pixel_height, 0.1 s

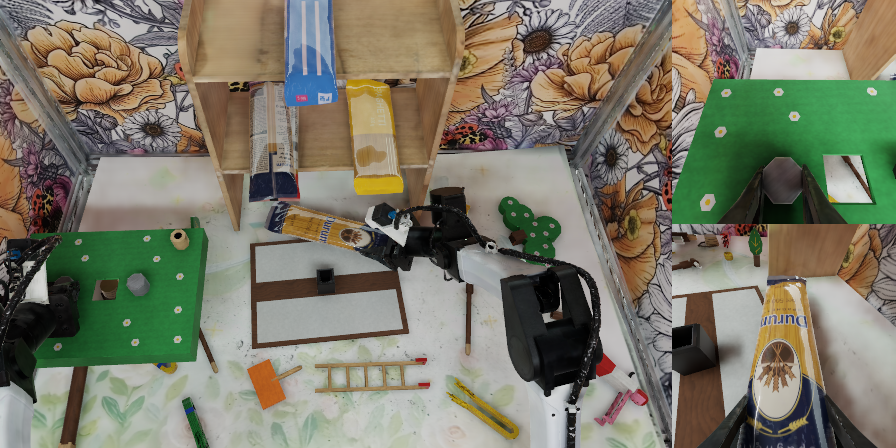R 74 875 508, -84 45 30, 29 -11 95, 56. L -419 723 329, -4 61 79, 100 0 5, 28. Camera 926, 1 85 53, 100 -1 0

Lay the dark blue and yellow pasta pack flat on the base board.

R366253046488489506488 L064289203500500500472
